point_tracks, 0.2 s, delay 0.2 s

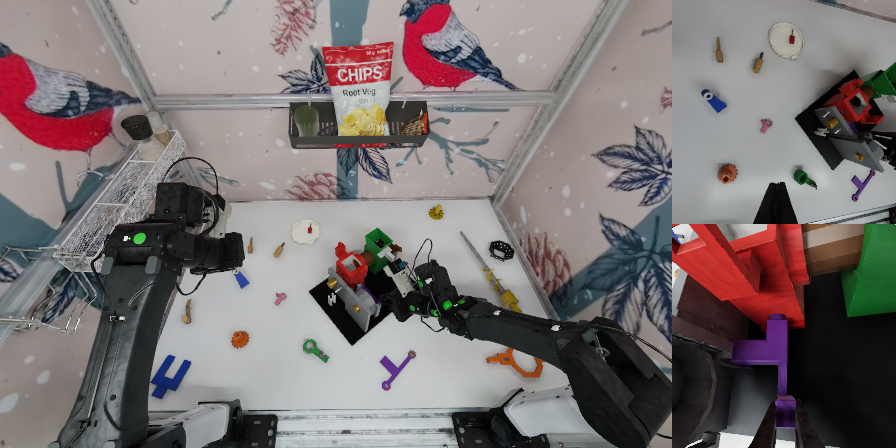R 139 208 784, -60 12 79, 75 -27 61, 14. L -209 68 599, 22 17 96, 97 -18 -19, 0. Camera 798, -1 -65 -76
0: (421.7, 302.6, 0.690)
1: (381.7, 300.7, 0.774)
2: (389.4, 295.6, 0.795)
10: (200.5, 251.8, 0.484)
11: (243.1, 255.1, 0.597)
12: (234.7, 256.6, 0.601)

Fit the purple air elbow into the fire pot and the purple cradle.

0: (413.8, 306.3, 0.679)
1: (380.0, 299.8, 0.778)
2: (385.1, 296.0, 0.788)
10: (200.6, 251.8, 0.484)
11: (243.2, 255.1, 0.597)
12: (234.8, 256.6, 0.601)
